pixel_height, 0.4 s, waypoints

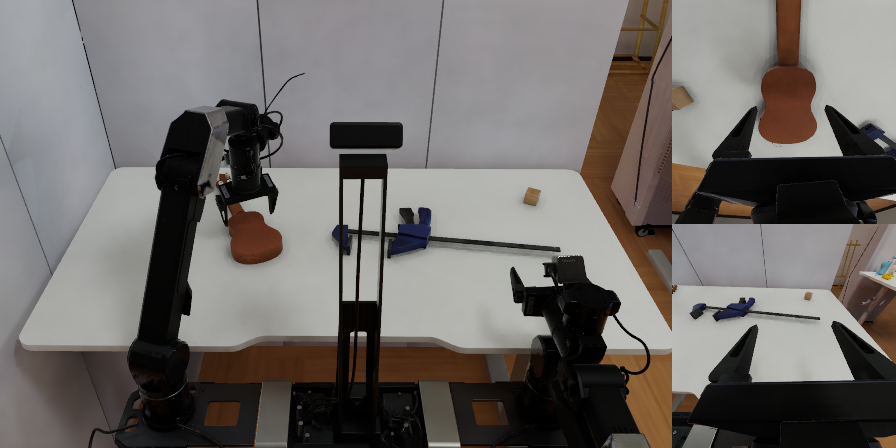R 359 696 785, -2 3 100, 100 -7 2, 97. L -184 763 1042, -5 99 14, 91 -1 41, 97. Camera 822, 0 60 80, 100 0 0

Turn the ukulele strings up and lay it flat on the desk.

L250230020495500500460
